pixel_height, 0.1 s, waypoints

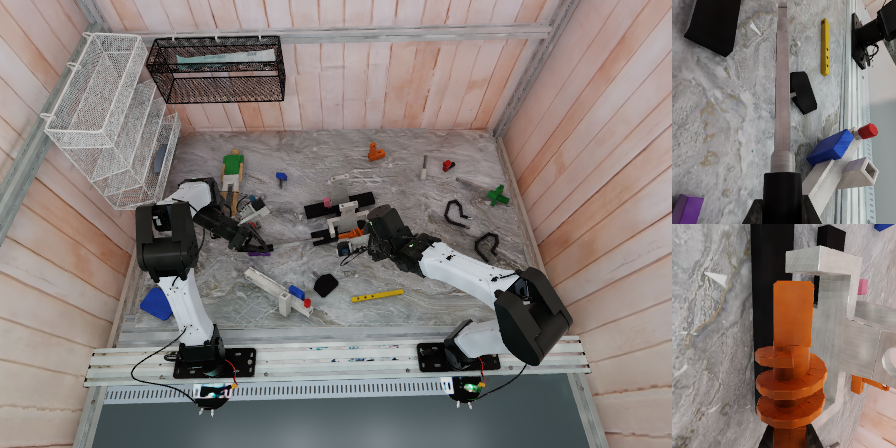R 79 859 456, -31 72 62, -20 -68 70, 16. L -205 882 422, 81 51 -29, 21 -70 -68, 20. Camera 966, -1 87 49, 100 1 0

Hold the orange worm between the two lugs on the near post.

R367230119503498504484 L265246094501496490480
